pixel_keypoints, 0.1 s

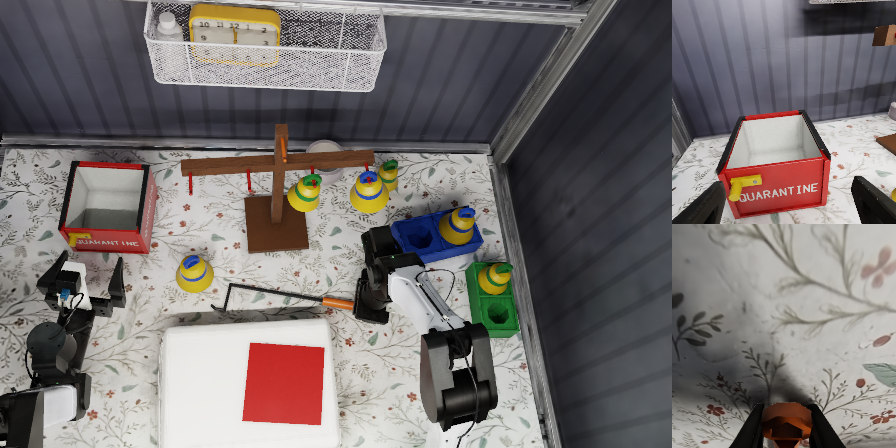R 56 173 1251, -23 38 89, -15 89 -42, 32. L -436 68 1075, 8 -90 44, 98 15 14, 92. Camera 1205, 12 -42 -90

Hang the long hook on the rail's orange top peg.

R546597498529616493528630504 L240654500292563500224550500
